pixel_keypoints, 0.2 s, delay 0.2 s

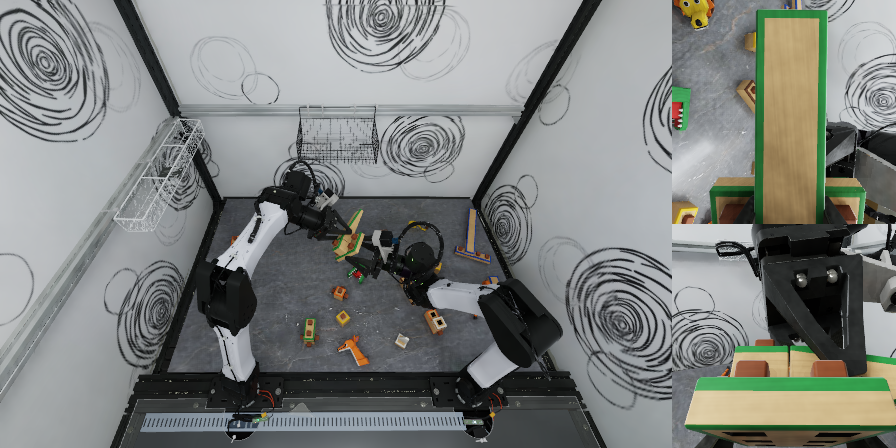R 48 71 779, -94 -31 14, 33 -75 58, 63. L 23 26 786, 85 36 40, 52 -36 -77, 32. Camera 886, 1 -64 -77

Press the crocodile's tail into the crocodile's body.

R558558502514552508521523498 L472491506512511512505518498
